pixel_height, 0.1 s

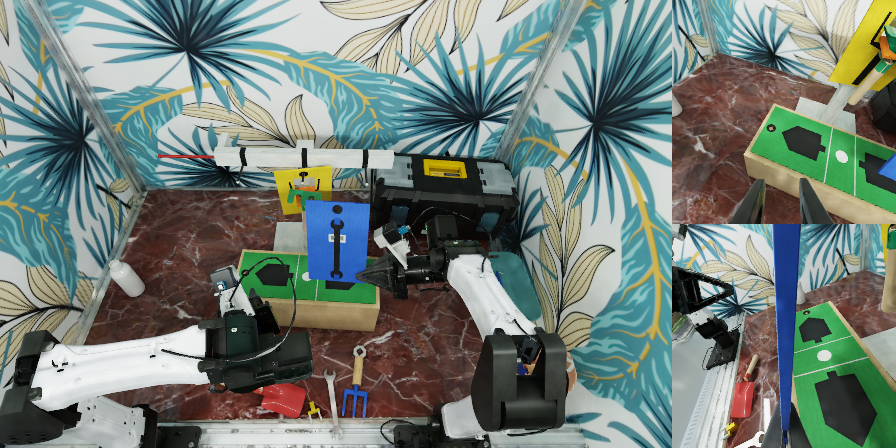R 67 655 384, -97 26 3, 12 33 94, 4. L -158 620 314, -21 42 88, 94 -15 29, 28. Camera 896, 1 78 62, 100 -2 0

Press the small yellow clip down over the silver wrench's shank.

R370273234507503499496 L246297276500500500501
